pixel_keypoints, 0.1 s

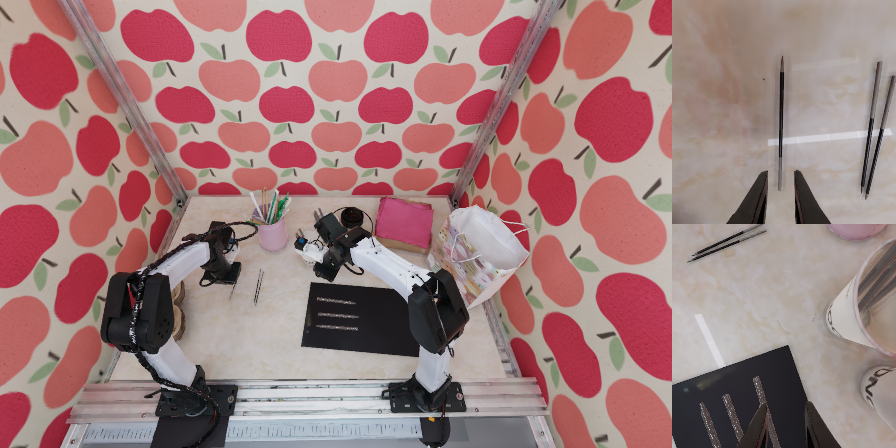R -48 143 874, -40 44 81, 41 -70 58, 25. L -343 188 930, -1 54 84, 100 8 -4, 18. Camera 890, 1 -63 -78

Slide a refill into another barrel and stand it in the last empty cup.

R489584484486623480491599488 L384563500404586500389585500
